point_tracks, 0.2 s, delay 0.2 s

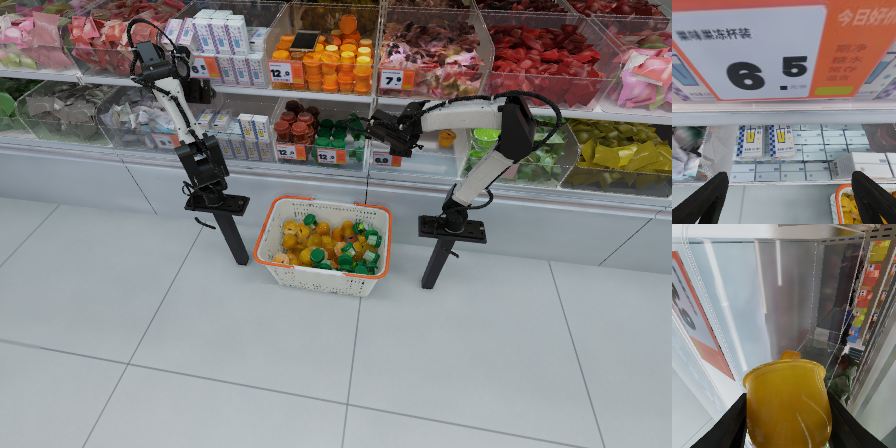R 222 -277 1027, 25 -26 93, 12 -95 -30, 57. L -432 -415 994, 15 -29 94, 99 12 -12, 94. Camera 1198, -1 -63 -78
0: (401.9, 139.5, 0.916)
1: (401.9, 151.0, 1.039)
2: (406.3, 126.8, 1.016)
10: (175.2, 88.4, 0.881)
11: (216.1, 93.9, 0.987)
12: (182.4, 91.4, 1.001)

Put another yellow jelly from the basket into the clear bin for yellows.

0: (404.1, 136.7, 0.941)
1: (407.6, 143.8, 1.061)
2: (415.0, 121.6, 1.028)
10: (175.2, 88.3, 0.881)
11: (216.2, 93.9, 0.987)
12: (182.4, 91.3, 1.001)
